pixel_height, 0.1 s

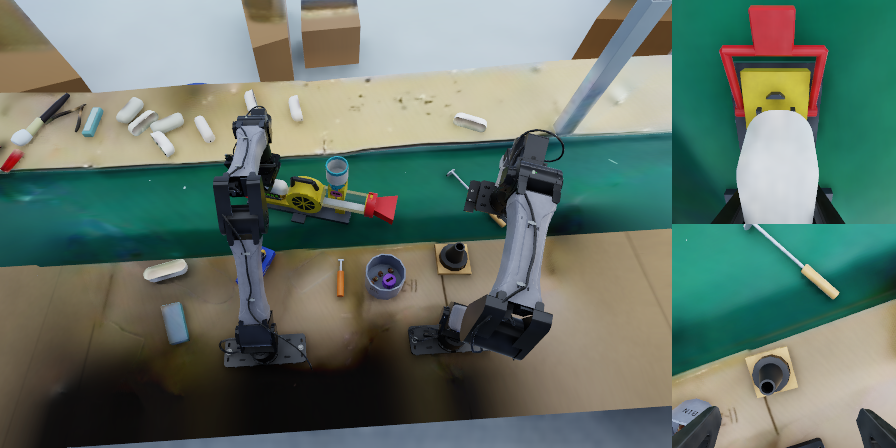R 343 749 450, 11 93 35, 96 -1 -29, 92. L -214 926 645, -2 100 2, 23 -1 97, 35. Camera 982, -2 88 48, 100 2 0

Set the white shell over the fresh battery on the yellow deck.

R492208233500500500501 L269186052500500500465
